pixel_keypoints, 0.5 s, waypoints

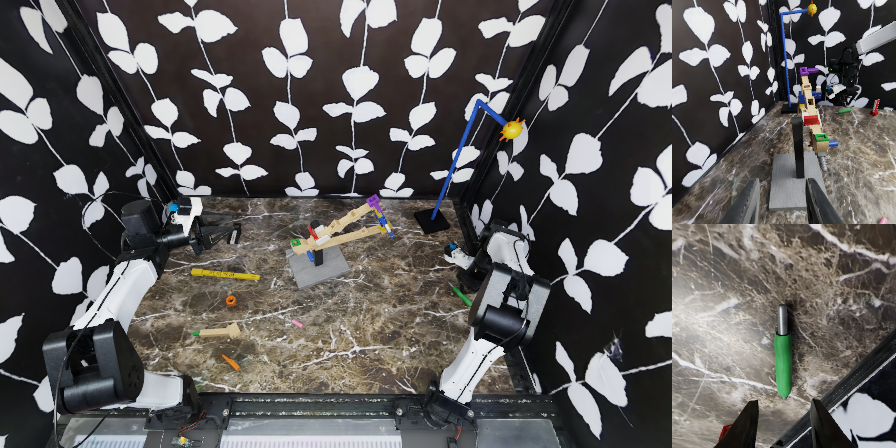R 400 191 917, 0 64 77, 85 -41 34, 38. L -272 -1 761, 91 -26 31, 39 77 -50, 33. Camera 892, 1 -64 -77

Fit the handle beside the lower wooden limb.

R643572530621606531635589533 L341519500394514497390486502
